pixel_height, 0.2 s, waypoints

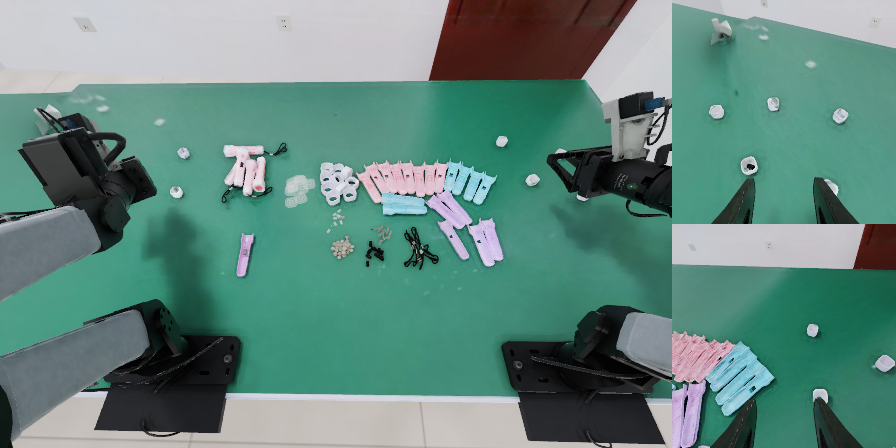R 395 396 381, -31 45 84, 95 11 29, 42. L -397 414 370, -42 50 76, 88 1 47, 43. Camera 522, -2 85 53, 100 2 0

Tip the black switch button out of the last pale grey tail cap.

R580148148504503489501 L117188083500467499499
